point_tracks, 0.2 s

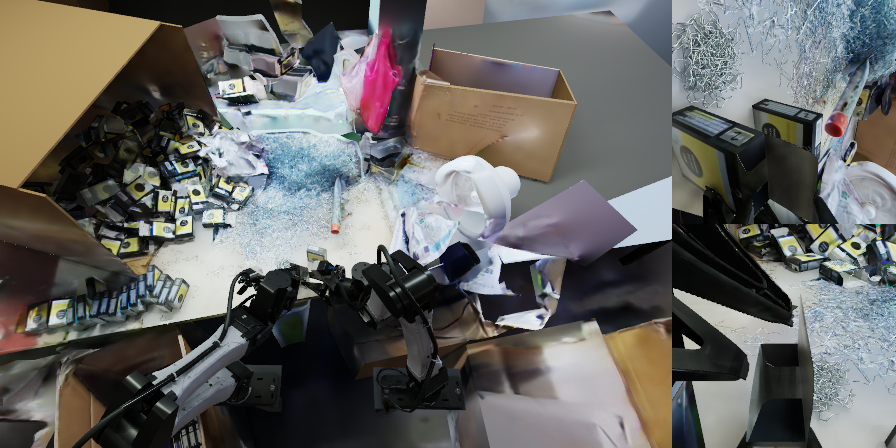R -82 157 988, -94 -16 31, 31 -81 51, 22. L -109 134 938, 26 -38 89, 20 -88 -44, 28. Camera 978, 1 -51 -86
0: (347.3, 288.9, 0.951)
1: (304.4, 286.3, 0.978)
2: (309.6, 273.1, 0.999)
10: (276.9, 299.8, 0.831)
11: (296.5, 266.6, 0.927)
12: (293.8, 281.3, 0.948)

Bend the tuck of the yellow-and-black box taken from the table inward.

0: (347.3, 288.8, 0.951)
1: (304.6, 285.7, 0.978)
2: (309.4, 273.5, 0.998)
10: (276.4, 296.9, 0.830)
11: (295.9, 263.3, 0.925)
12: (293.4, 278.1, 0.947)
